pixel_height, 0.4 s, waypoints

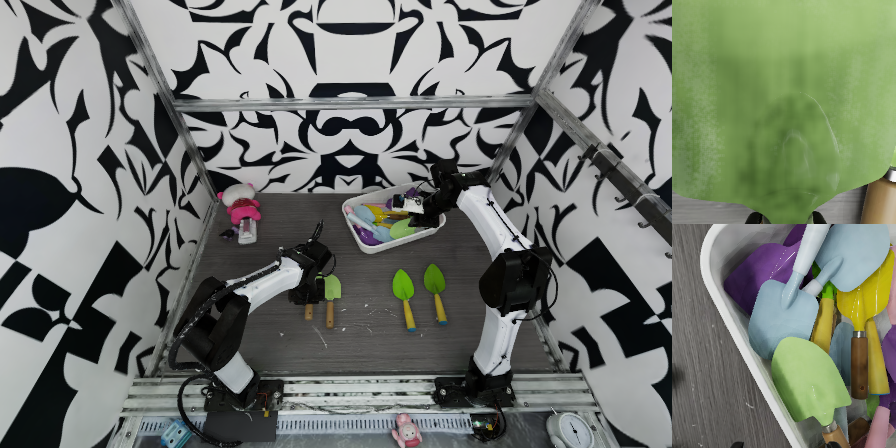R 238 690 573, -36 89 28, 13 -26 96, 38. L -82 834 367, 3 100 8, 100 -3 2, 22. Camera 884, 0 78 63, 100 0 0

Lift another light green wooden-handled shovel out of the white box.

R424215159502466449501 L306305042494501506478
